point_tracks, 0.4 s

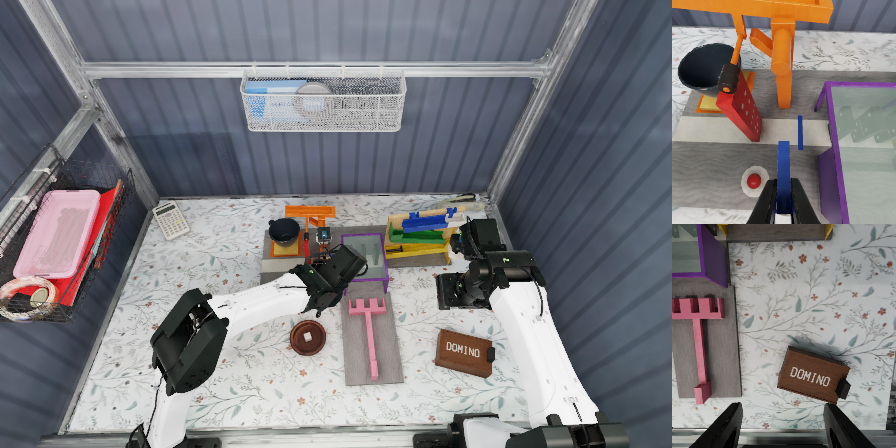R 253 156 782, 0 36 93, 100 -2 1, 56. L -28 105 940, -8 -19 98, 100 -6 7, 8. Camera 925, -1 -63 -78
0: (475.1, 285.8, 0.670)
1: (437.3, 297.7, 0.781)
2: (472.7, 296.9, 0.782)
10: (327.7, 281.2, 0.823)
11: (330.4, 264.8, 0.941)
12: (319.6, 265.4, 0.939)

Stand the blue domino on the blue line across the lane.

0: (475.1, 285.8, 0.670)
1: (437.1, 297.6, 0.781)
2: (473.0, 296.8, 0.782)
10: (333.2, 273.7, 0.842)
11: (334.8, 251.3, 0.955)
12: (327.1, 251.7, 0.954)
